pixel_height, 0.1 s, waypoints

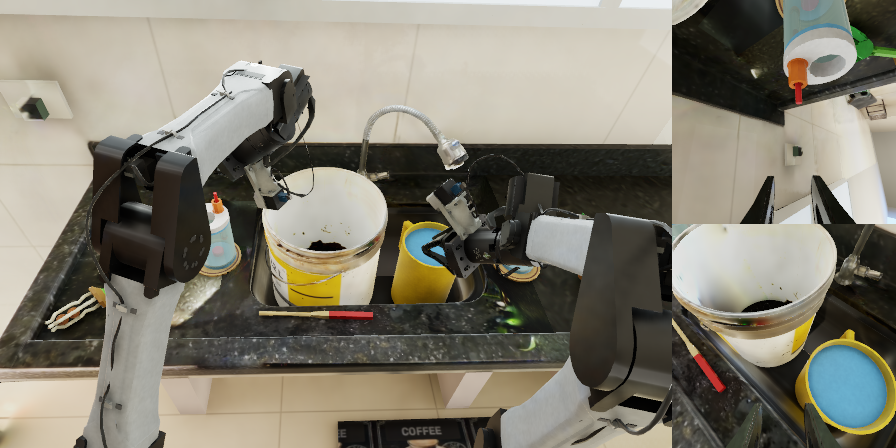R 194 544 490, -55 63 55, 71 0 70, 32. L -187 457 590, -62 69 37, -53 -2 -85, 28. Camera 702, 3 71 70, 100 -4 0

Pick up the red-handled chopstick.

R417257144499484502501 L221165244500501500501
